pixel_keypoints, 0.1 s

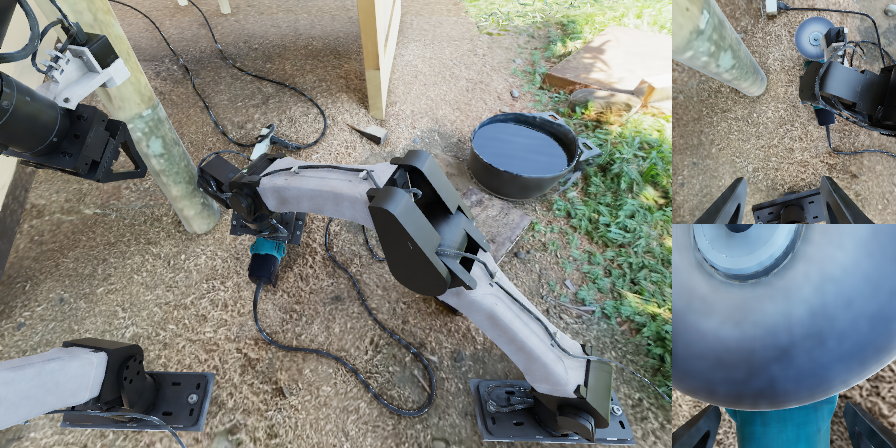R -135 8 689, -5 18 98, 99 16 2, 92. L -269 -73 397, 14 20 97, 96 21 -19, 56. Camera 600, -2 -61 -79

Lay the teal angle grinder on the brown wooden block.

R427490499411502499463513499 L172333501310420499255403501
